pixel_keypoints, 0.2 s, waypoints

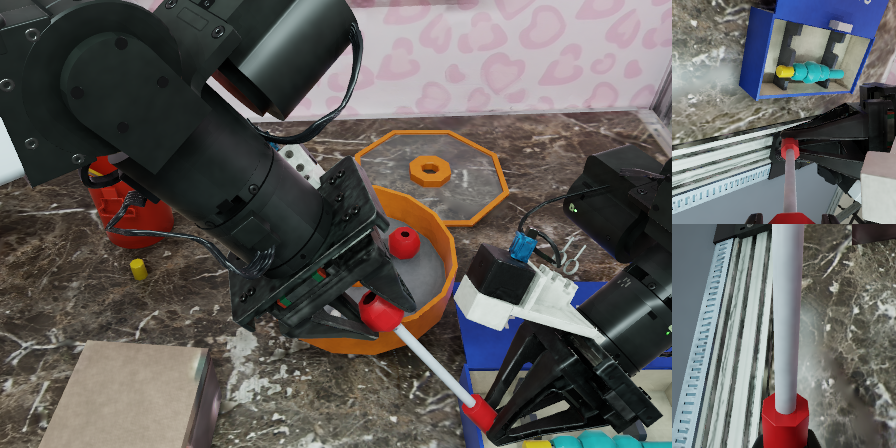R 122 143 423, -73 67 16, -11 -35 93, 15. L 28 55 378, 61 56 56, 77 -60 -24, 26. Camera 543, 0 -71 -70

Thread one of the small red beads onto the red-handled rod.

R797633500670805516660779482 L437487524579617521538661514
